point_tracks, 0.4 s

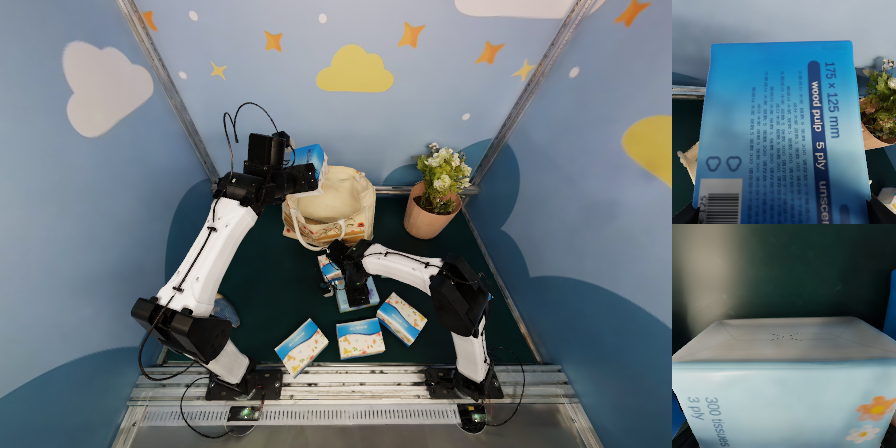R 60 234 782, -1 63 77, -20 -76 62, 94. L -91 -130 638, 34 -27 90, 92 -8 -37, 80. Camera 798, 1 -63 -77
0: (355.9, 275.9, 0.690)
1: (357.5, 308.0, 0.747)
2: (349.5, 276.8, 0.818)
10: (279.9, 182.5, 0.530)
11: (319.8, 175.2, 0.619)
12: (288.9, 180.6, 0.657)

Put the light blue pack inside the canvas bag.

0: (356.1, 276.0, 0.689)
1: (357.7, 308.1, 0.746)
2: (349.7, 276.9, 0.817)
10: (298.1, 176.6, 0.564)
11: (331.9, 174.4, 0.659)
12: (304.8, 176.9, 0.690)
